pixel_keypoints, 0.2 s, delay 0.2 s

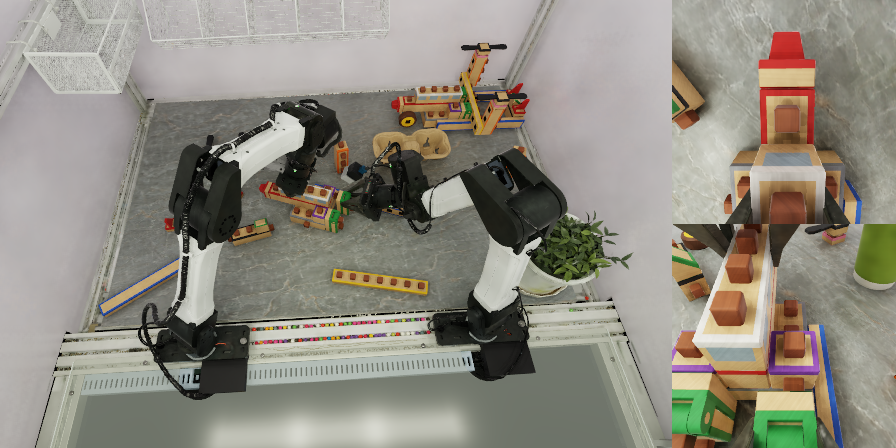R 29 -63 926, -83 1 56, 30 -85 45, 31. L -109 -89 910, -24 39 89, 30 -84 45, 31. Camera 844, -2 -47 -88

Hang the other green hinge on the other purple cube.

R552455498507463505510452489 L463408500458441492455451508
